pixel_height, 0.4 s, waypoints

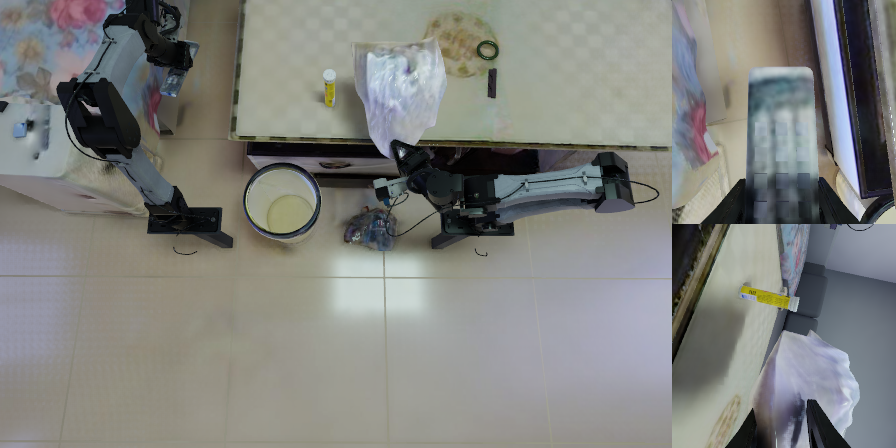R 148 779 358, -56 19 81, -27 -96 4, 30. L -437 866 660, 3 93 38, 99 3 -16, 46. Camera 1409, 0 98 21, 100 0 0

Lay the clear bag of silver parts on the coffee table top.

R395106647481506497470 L217051558512502498454
